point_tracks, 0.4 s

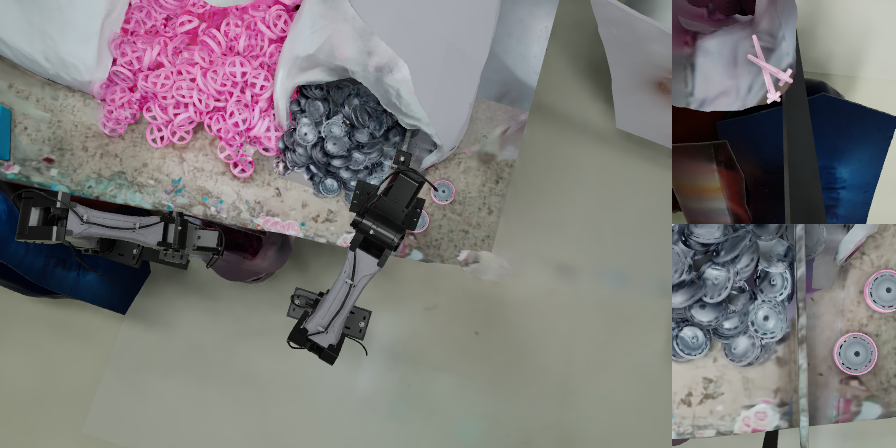R 109 -55 1069, 13 -29 95, 95 29 -4, 92. L -408 53 1321, -25 14 96, -17 97 -18, 28. Camera 1351, 1 -16 -99
0: (385.4, 213.1, 0.956)
1: (362.2, 190.0, 1.072)
2: (413.4, 205.5, 1.067)
10: (176.5, 239.4, 1.206)
11: (176.5, 253.4, 1.317)
12: (180.8, 235.4, 1.325)

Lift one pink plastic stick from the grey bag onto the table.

10: (193.8, 246.4, 1.320)
11: (184.6, 257.4, 1.423)
12: (188.0, 241.1, 1.432)
